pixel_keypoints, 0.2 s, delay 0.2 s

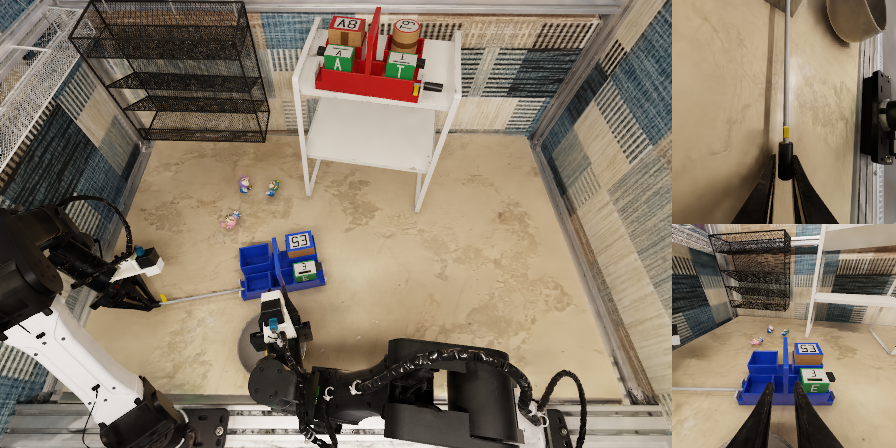R -109 132 643, -20 -80 57, 98 -17 10, 23. L -404 170 737, 61 63 48, 17 50 -85, 13. Camera 744, -1 -52 -86

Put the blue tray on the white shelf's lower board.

R450703500432608500452602499 L268571504318622514321612498
